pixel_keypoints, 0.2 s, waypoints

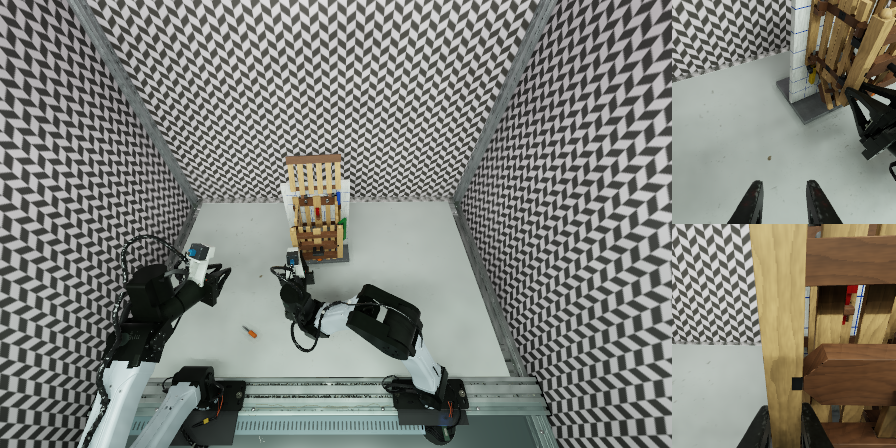R -120 94 841, -7 -78 63, 100 -6 4, 17. L -293 118 706, 36 -36 86, 91 32 -25, 25. Camera 887, -1 -63 -77

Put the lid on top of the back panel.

R461600497458547498466547497 L349609500394572501382564498
